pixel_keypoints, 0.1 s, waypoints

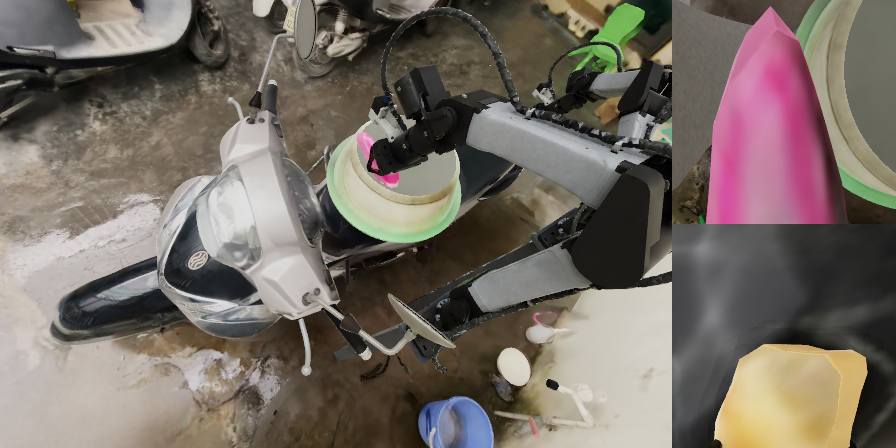R 737 -382 1214, -27 15 95, 96 -5 28, 53. L 95 -128 688, -38 13 92, 86 -32 40, 48. Camera 1621, 23 -43 -87

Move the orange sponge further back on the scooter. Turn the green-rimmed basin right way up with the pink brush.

R720325506681346504701347509 L579380491556401491533410495
